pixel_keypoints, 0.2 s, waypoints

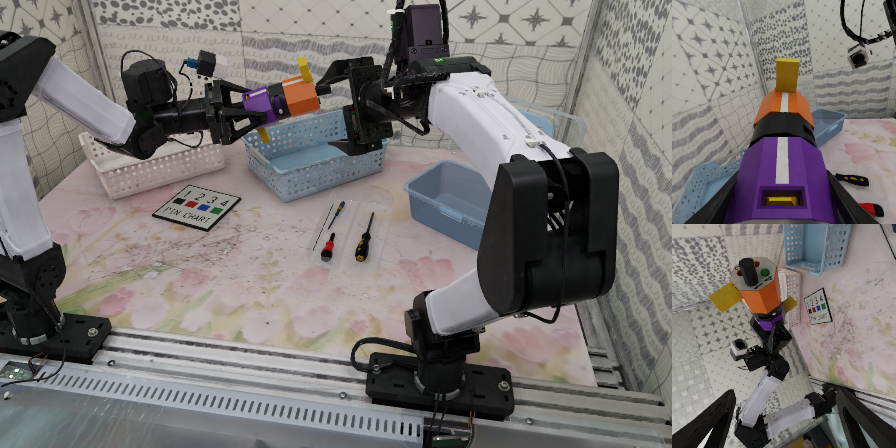R -7 -168 790, -67 -2 74, 18 97 19, 86. L -142 -210 943, 98 -16 13, 20 73 -66, 64. Camera 638, 0 -81 -59

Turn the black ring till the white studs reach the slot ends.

R529325548480267542494370566 L358338503426343504424309493
